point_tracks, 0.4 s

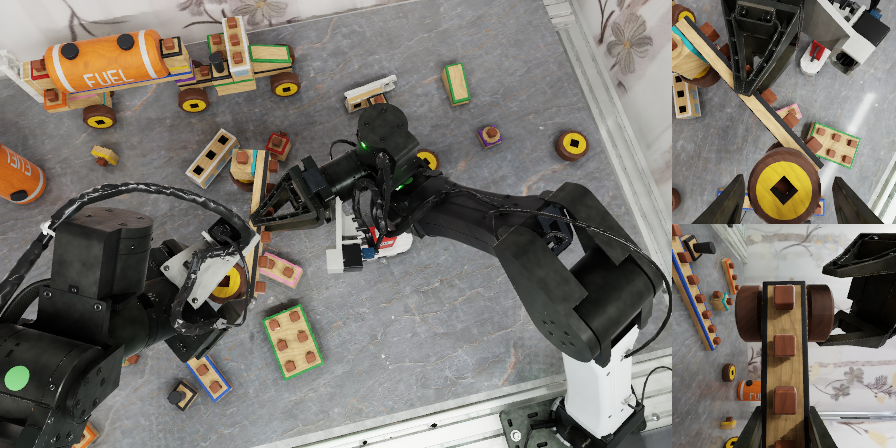R -92 -4 610, -87 48 -13, 0 -26 -97, 31. L -130 69 545, 37 -11 92, 68 71 -19, 65. Camera 759, 0 -27 -96
0: (345.2, 177.6, 0.625)
1: (266.6, 226.1, 0.635)
2: (260.7, 215.4, 0.585)
10: (144.1, 315.1, 0.434)
11: (245.8, 311.9, 0.537)
12: (198.5, 258.0, 0.553)

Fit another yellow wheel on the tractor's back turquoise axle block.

0: (345.9, 178.3, 0.625)
1: (265.9, 224.3, 0.619)
2: (263.6, 220.1, 0.600)
10: (120.8, 323.8, 0.412)
11: (232.1, 320.4, 0.514)
12: (182.9, 263.6, 0.531)
